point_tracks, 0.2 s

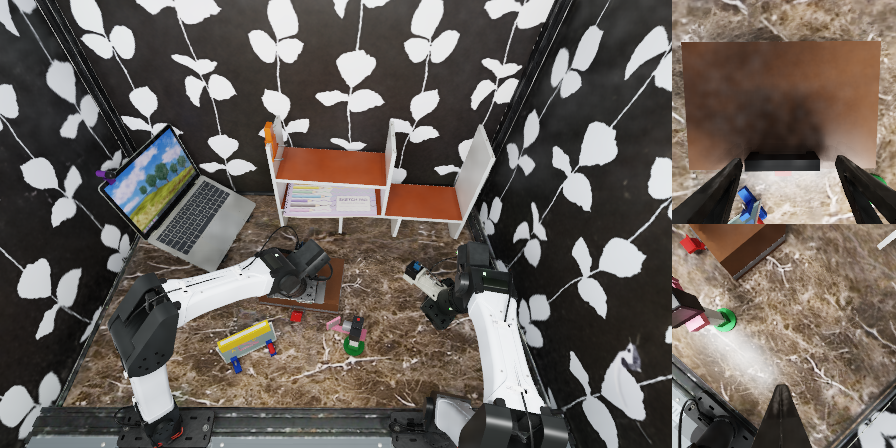R 210 201 790, -30 36 88, 71 -53 46, 0. L -96 174 888, 4 28 96, 99 10 -7, 96. Camera 882, 2 -65 -76
0: (456.1, 300.7, 0.684)
1: (422.2, 311.4, 0.785)
2: (427.1, 306.0, 0.795)
10: (292.7, 284.4, 0.773)
11: (321.7, 291.9, 0.884)
12: (278.8, 286.8, 0.893)

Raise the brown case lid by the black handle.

0: (456.2, 300.7, 0.684)
1: (422.2, 311.4, 0.785)
2: (427.1, 306.0, 0.795)
10: (291.5, 286.0, 0.781)
11: (319.9, 293.9, 0.892)
12: (277.3, 288.1, 0.899)
